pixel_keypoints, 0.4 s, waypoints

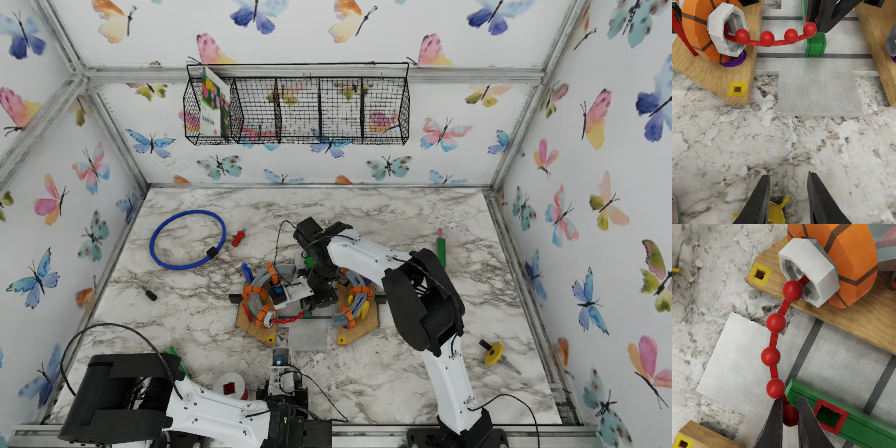R -70 201 898, -34 73 59, -43 -68 59, 13. L -104 336 814, 0 -22 98, 100 0 0, 29. Camera 883, 0 -63 -78

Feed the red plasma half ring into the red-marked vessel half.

R489570498472626495469613491 L443788499465729499440729499
